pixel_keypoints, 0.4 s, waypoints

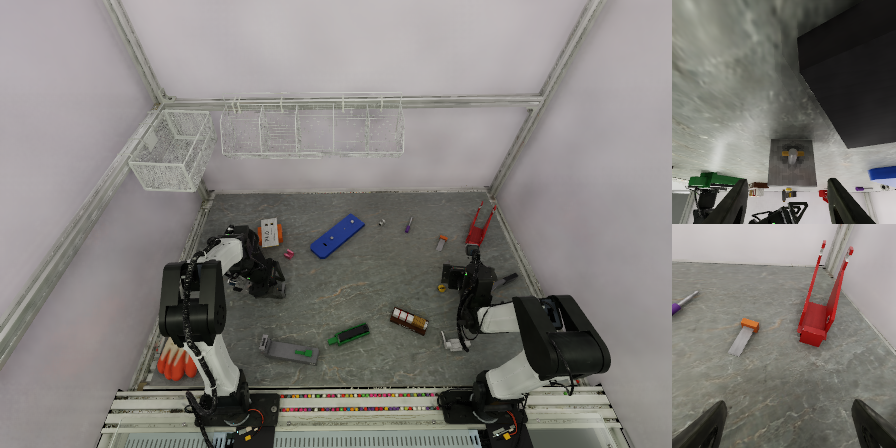R 400 126 940, 26 -44 86, 96 6 -26, 92. L -171 194 924, 52 54 66, 0 -77 63, 56. Camera 881, -1 -63 -78

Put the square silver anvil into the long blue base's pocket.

R632597500 L419571510446582509444611516
